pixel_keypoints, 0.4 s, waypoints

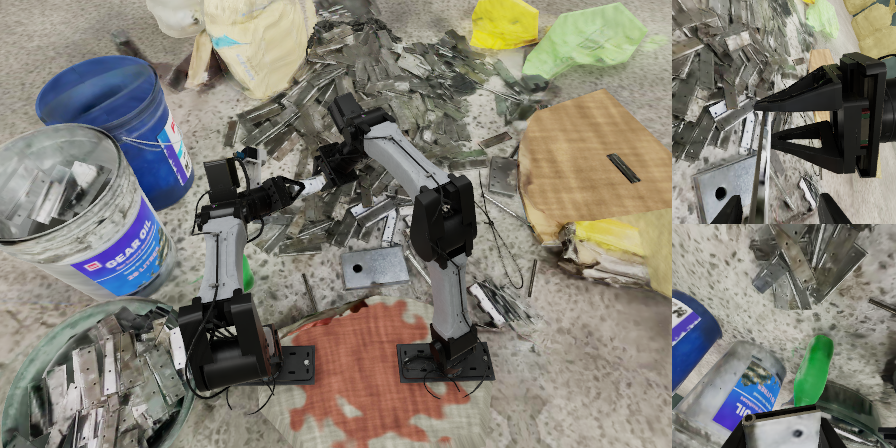R -38 -105 920, -52 38 77, 49 87 -10, 39. L -94 -76 847, 66 -29 70, 65 -26 -72, 45. Camera 1030, -1 -54 -84

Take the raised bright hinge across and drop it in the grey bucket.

R513395489483426486487437491 L419468517463446536458450498
